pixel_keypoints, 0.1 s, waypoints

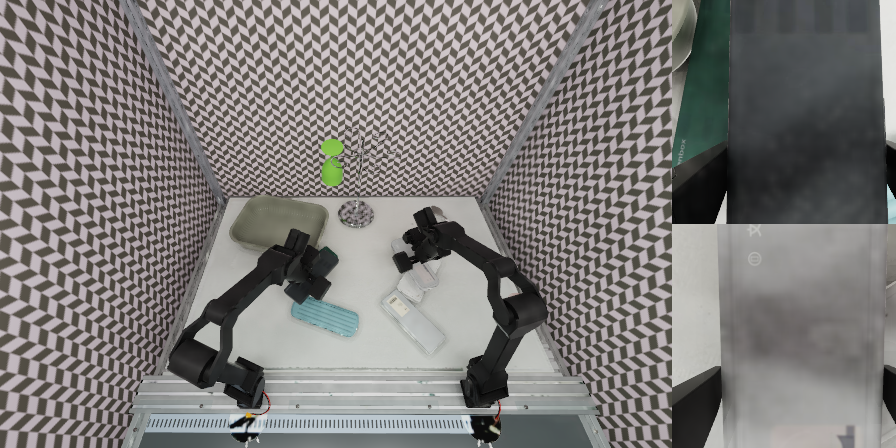R 268 131 940, -10 44 89, 92 -29 25, 74. L -84 172 872, 26 32 91, 79 47 -40, 68. Camera 877, -1 -64 -77

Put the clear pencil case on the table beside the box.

R614544492591564502605559487 L449533564468549571457540547
